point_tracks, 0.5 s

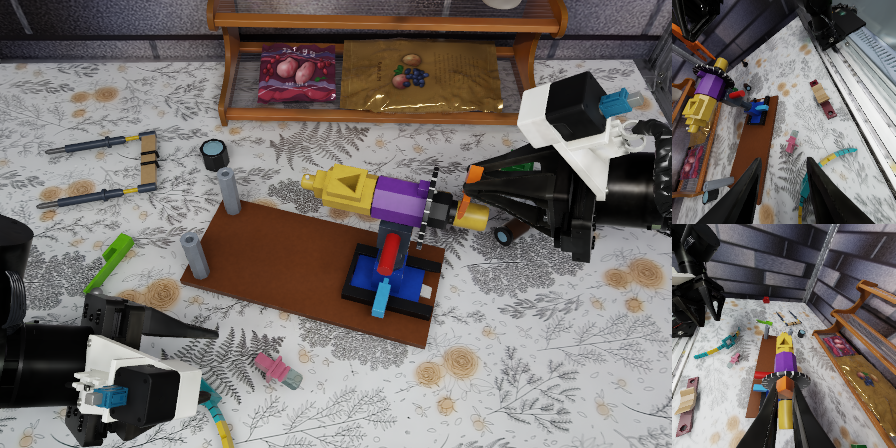R 125 -36 454, -88 -10 46, 29 -88 38, 15. L -118 118 451, 79 16 59, -11 99 -11, 49. Camera 590, 1 -59 -81
0: (646.9, 191.3, 0.399)
1: (479.7, 199.3, 0.448)
2: (487.5, 164.1, 0.461)
10: (34.9, 364.5, 0.379)
11: (189.6, 407.3, 0.447)
12: (201.5, 323.4, 0.454)

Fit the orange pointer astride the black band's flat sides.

0: (635.6, 185.0, 0.407)
1: (474.2, 190.0, 0.459)
2: (478.2, 170.2, 0.466)
10: (34.9, 364.5, 0.379)
11: (189.7, 407.0, 0.447)
12: (201.4, 323.4, 0.454)
